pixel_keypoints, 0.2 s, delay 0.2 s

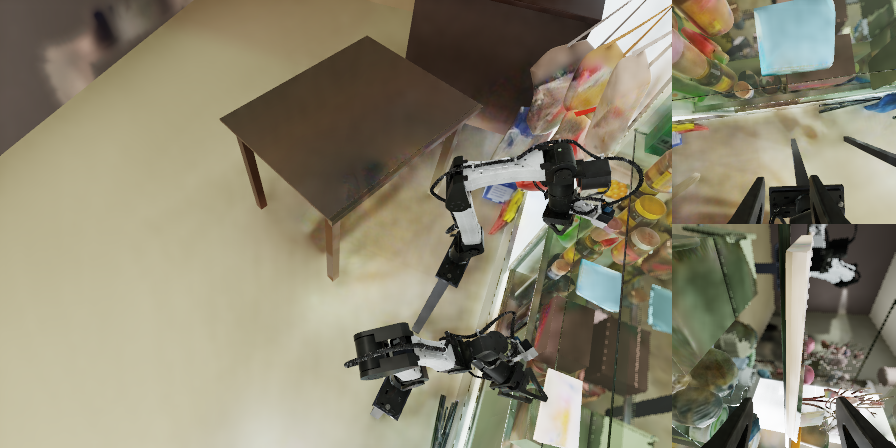R 490 428 959, 80 58 -18, 14 -46 -88, 59. L 617 9 1063, 39 67 63, -54 72 -44, 32. Camera 1315, 0 -53 -85

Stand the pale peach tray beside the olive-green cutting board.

R660717497696766492715759486 L723458500
